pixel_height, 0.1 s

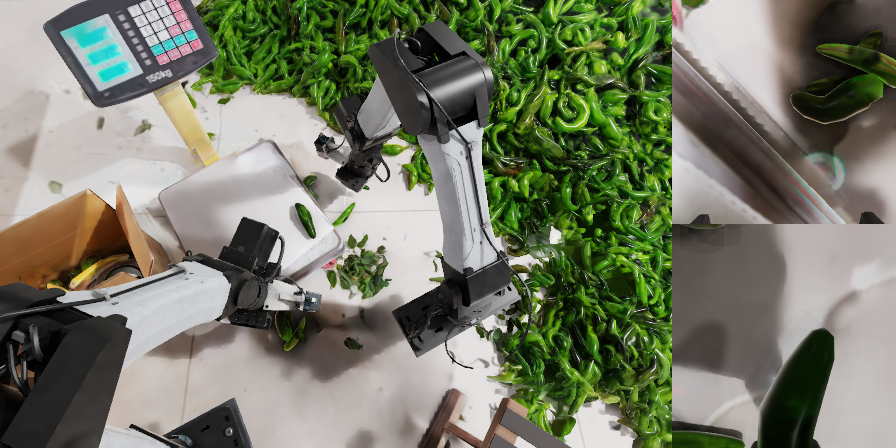R 38 784 427, -12 99 7, 59 1 81, 19. L -136 694 133, 8 99 12, -15 13 -98, 68. Camera 830, -1 93 38, 100 1 0

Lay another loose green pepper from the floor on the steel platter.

R339175090502519501495 L268302127500518509502
